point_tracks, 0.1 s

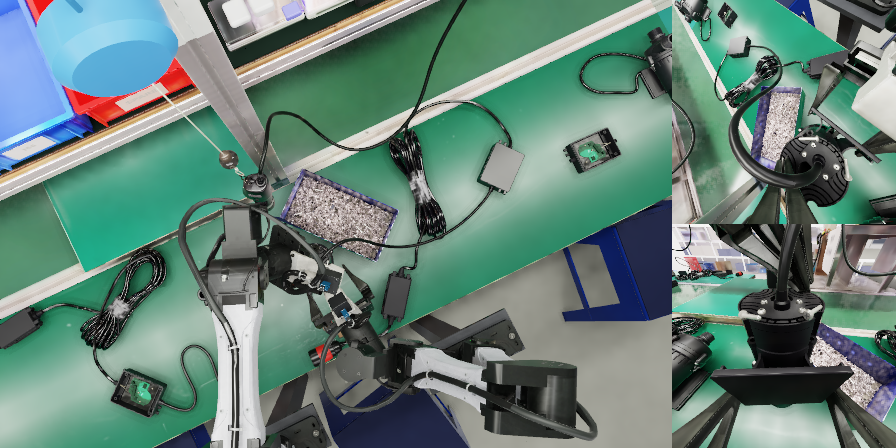R -16 115 966, -50 -78 37, 85 -53 4, 80. L -42 47 891, 58 -12 81, -22 93 30, 2. Camera 1087, 0 -10 -100
0: (359.4, 335.1, 0.922)
1: (306.1, 295.9, 0.965)
2: (349.3, 268.9, 0.968)
10: (267.4, 261.7, 0.794)
11: (311.9, 255.0, 0.894)
12: (314.4, 244.1, 0.888)

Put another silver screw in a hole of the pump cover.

0: (359.4, 335.1, 0.922)
1: (307.3, 295.2, 0.965)
2: (348.1, 269.6, 0.968)
10: (267.4, 261.0, 0.793)
11: (311.9, 253.5, 0.892)
12: (314.2, 243.4, 0.886)
